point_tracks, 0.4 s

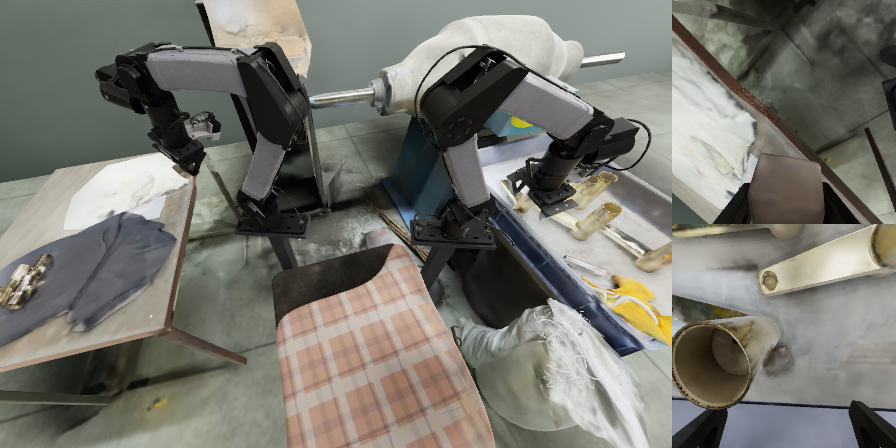R 504 -55 621, 31 47 83, 28 79 -55, 92. L -385 -150 621, -23 47 85, 80 59 -11, 47. Camera 559, -5 -62 -78
0: (551.2, 172.8, 0.522)
1: (516.2, 187.7, 0.652)
2: (547.5, 219.6, 0.591)
10: (170.5, 128.4, 0.519)
11: (196.7, 173.3, 0.618)
12: (177.8, 158.7, 0.625)

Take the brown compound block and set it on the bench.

0: (545.2, 179.8, 0.535)
1: (512.0, 193.9, 0.665)
2: (542.5, 225.5, 0.602)
10: (136.2, 134.3, 0.491)
11: (161.4, 178.2, 0.586)
12: (152.2, 175.0, 0.585)
